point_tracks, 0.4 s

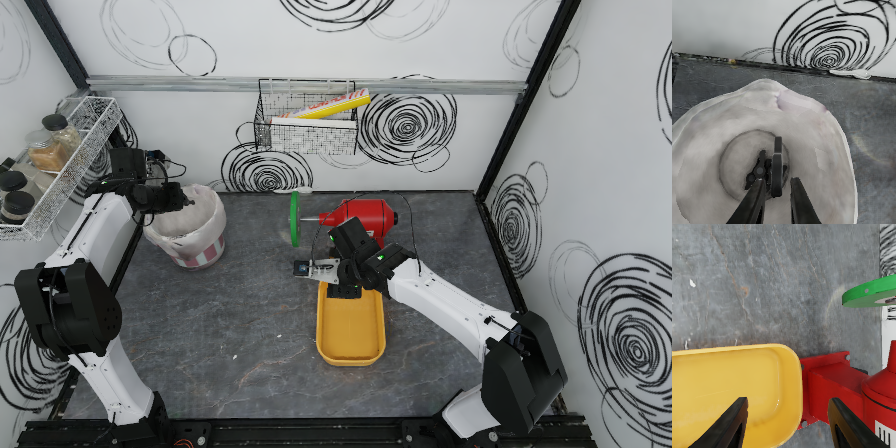R -10 118 812, -40 20 89, 5 -97 24, 59. L -403 -63 911, 12 -4 99, 98 -13 -12, 19. Camera 883, 1 -64 -76
0: (355.4, 271.2, 0.704)
1: (330.8, 292.7, 0.802)
2: (332.7, 258.2, 0.821)
10: (149.9, 197.8, 0.792)
11: (186.7, 198.3, 0.909)
12: (172.6, 200.4, 0.913)

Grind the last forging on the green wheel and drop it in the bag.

0: (355.4, 271.1, 0.704)
1: (330.8, 292.9, 0.802)
2: (332.8, 258.0, 0.821)
10: (149.7, 195.5, 0.792)
11: (193.7, 194.9, 0.906)
12: (164.7, 199.3, 0.916)
